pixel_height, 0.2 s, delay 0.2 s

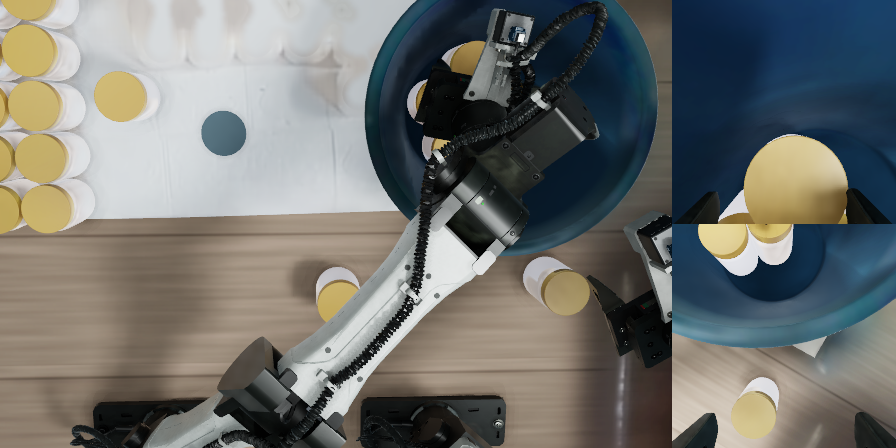R 318 637 -160, -22 91 36, 86 1 51, 75. L 177 754 33, 8 83 55, 98 3 -19, 69. Camera 855, 3 98 -18, 100 -3 0

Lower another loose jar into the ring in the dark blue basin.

R619275223499498495500 L475088199510513500506
